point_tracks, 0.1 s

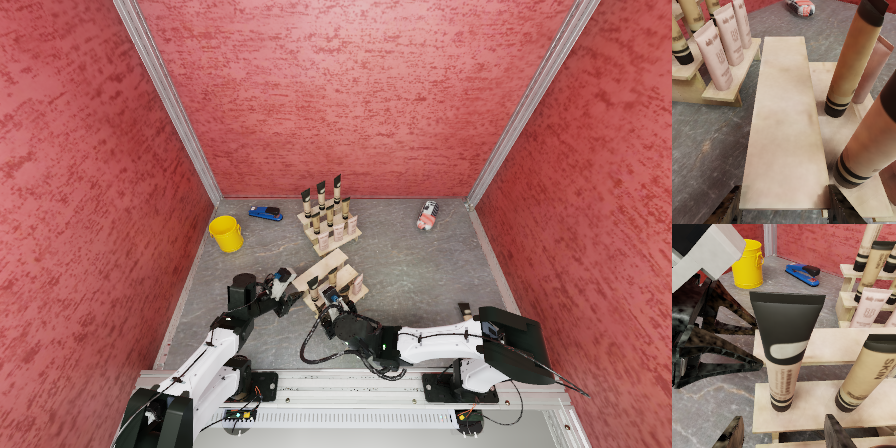R -33 220 770, -58 -37 73, 78 -51 36, 49. L -123 198 836, 68 -19 71, 65 59 -47, 51. Camera 894, 1 -63 -78
0: (350.4, 329.0, 0.683)
1: (314.7, 308.9, 0.757)
2: (334.1, 294.1, 0.782)
10: (262.4, 303.3, 0.751)
11: (303.2, 296.1, 0.820)
12: (289.6, 279.9, 0.853)

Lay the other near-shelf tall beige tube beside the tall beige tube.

0: (348.0, 326.2, 0.677)
1: (311.0, 304.1, 0.745)
2: (331.3, 289.7, 0.772)
10: (262.4, 303.2, 0.751)
11: (302.4, 295.2, 0.821)
12: (290.4, 280.8, 0.851)
